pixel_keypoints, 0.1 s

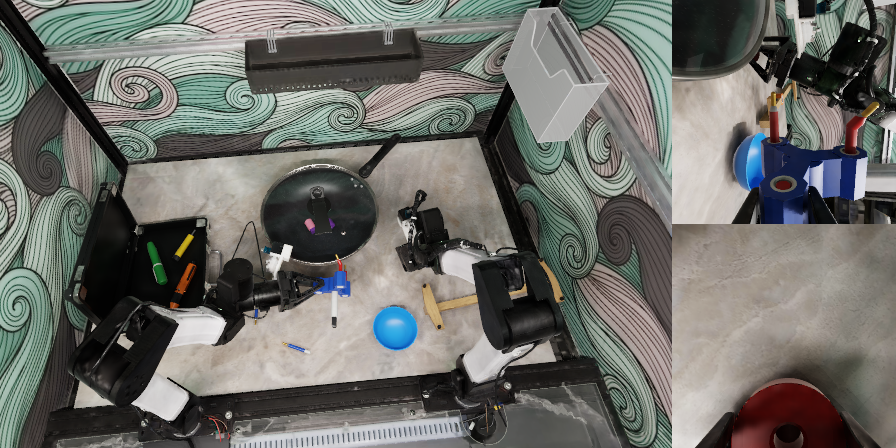R 203 72 1059, -9 4 99, 92 -39 10, 60. L -42 138 898, 95 -12 29, 21 -45 -87, 26. Camera 968, -3 -52 -86

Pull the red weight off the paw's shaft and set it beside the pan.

R589546507563551504577540505 L428606500482590513481595488
